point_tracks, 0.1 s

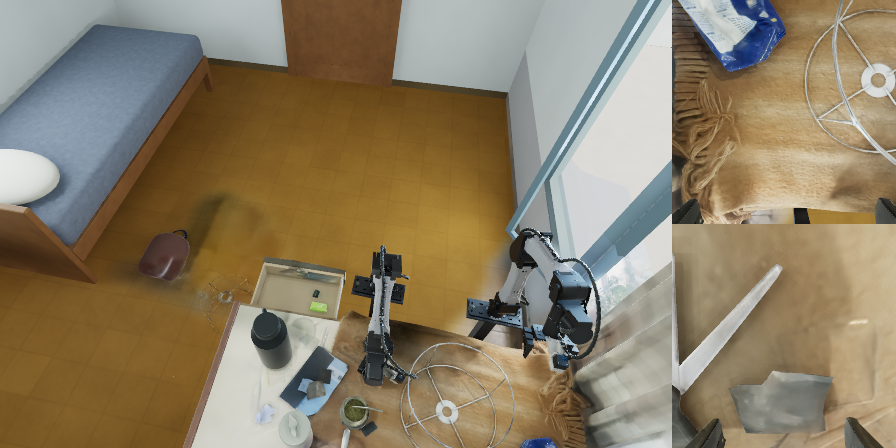R 128 511 1449, 0 59 81, -54 68 -50, 66. L 605 391 1196, -10 89 44, -97 -18 14, 93. Camera 1500, 0 -59 -81
0: (374.7, 357.0, 1.352)
1: (377.9, 357.8, 1.470)
2: (365.8, 378.6, 1.427)
10: (556.6, 325.3, 1.143)
11: (522.6, 353.1, 1.204)
12: (563.0, 361.8, 1.188)

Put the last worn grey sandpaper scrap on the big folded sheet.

0: (374.5, 357.9, 1.357)
1: (378.0, 358.4, 1.476)
2: (365.8, 379.3, 1.433)
